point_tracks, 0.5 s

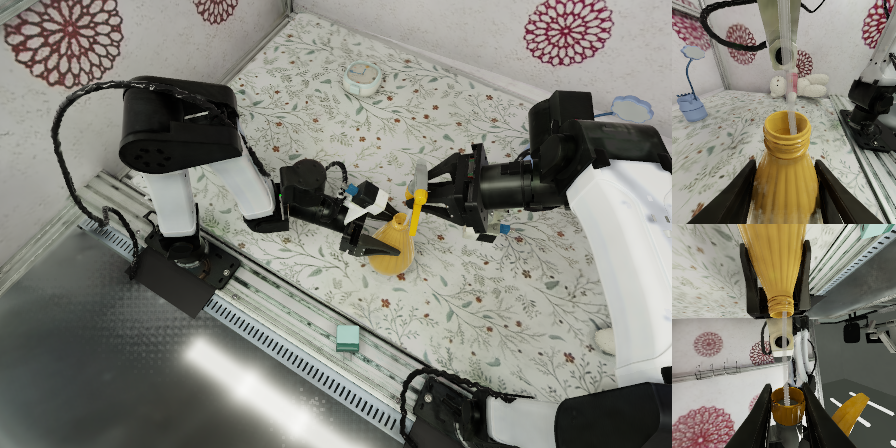R 116 -42 510, -85 5 53, -26 83 -49, 30. L 106 19 639, 95 32 -6, -31 85 -42, 58. Camera 694, 0 -44 -90
0: (512.8, 185.1, 0.446)
1: (420.9, 180.3, 0.522)
2: (415.7, 208.5, 0.498)
10: (331.8, 213.3, 0.646)
11: (390.9, 254.6, 0.622)
12: (401.6, 216.3, 0.655)

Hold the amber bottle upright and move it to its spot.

0: (493.4, 210.8, 0.508)
1: (411.7, 203.0, 0.575)
2: (408.2, 224.2, 0.558)
10: (331.8, 213.2, 0.646)
11: (391.5, 252.3, 0.624)
12: (401.1, 218.4, 0.653)
